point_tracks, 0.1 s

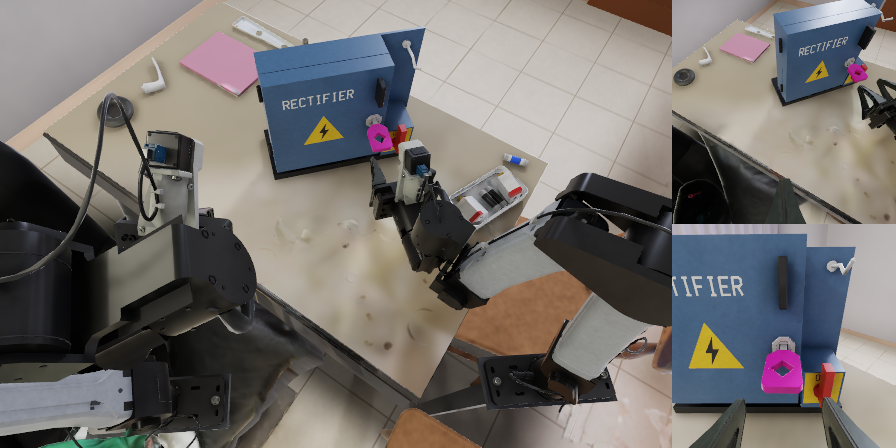R 92 -107 679, -25 -86 44, 97 -21 13, 56. L -141 -7 443, 7 -45 89, 99 10 -3, 0. Camera 693, 2 -47 -88
0: (414.1, 221.9, 0.625)
1: (368.9, 165.1, 0.674)
2: (411.7, 156.7, 0.684)
10: (156.3, 279.9, 0.336)
11: (216.8, 218.7, 0.443)
12: (198.9, 216.9, 0.443)

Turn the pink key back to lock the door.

0: (413.2, 218.7, 0.628)
1: (368.2, 162.5, 0.676)
2: (410.6, 154.0, 0.686)
10: (157.2, 280.2, 0.337)
11: (217.0, 219.0, 0.444)
12: (199.2, 217.1, 0.444)
